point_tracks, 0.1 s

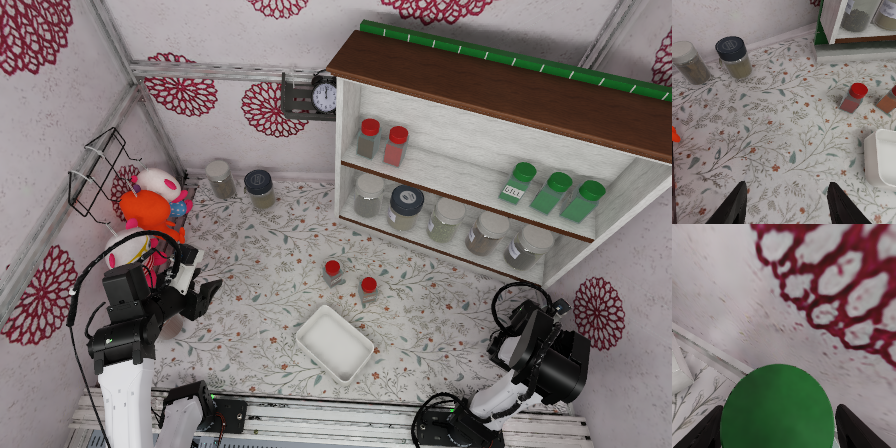R 570 256 967, 81 -13 58, 47 73 -50, 74. L -282 119 779, 37 -29 88, 88 40 -24, 57. Camera 982, 1 -57 -82
0: (524.2, 331.9, 0.898)
1: (533.6, 304.0, 0.990)
2: (560.1, 333.7, 0.943)
10: (162.4, 305.7, 0.673)
11: (220.8, 286.6, 0.769)
12: (192.7, 271.2, 0.788)

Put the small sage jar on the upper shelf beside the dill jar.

0: (525.4, 330.7, 0.898)
1: (534.6, 302.5, 0.990)
2: (561.1, 332.2, 0.944)
10: (162.2, 305.7, 0.673)
11: (220.9, 286.7, 0.769)
12: (192.4, 271.1, 0.788)
